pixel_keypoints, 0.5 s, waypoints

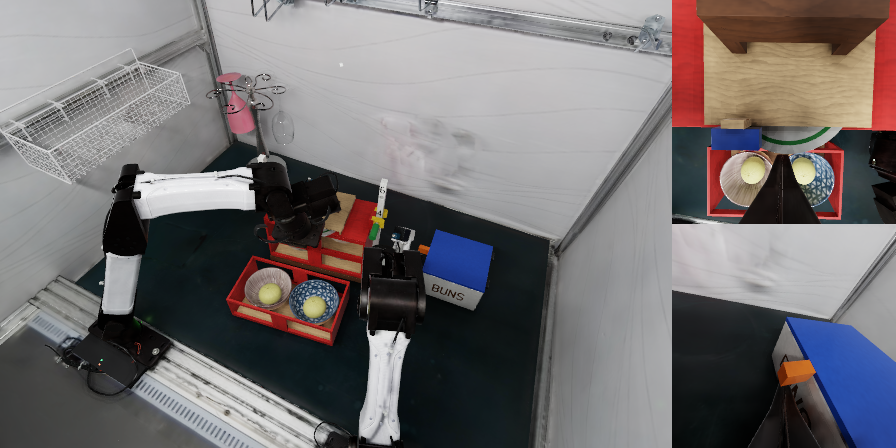R 216 89 957, 69 -33 64, 72 21 -66, 0. L -70 37 852, 13 34 93, 96 20 -21, 0. Camera 817, 0 -68 -73

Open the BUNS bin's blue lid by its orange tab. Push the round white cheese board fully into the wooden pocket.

R559561462581531469588533469 L464487524479516521471513521
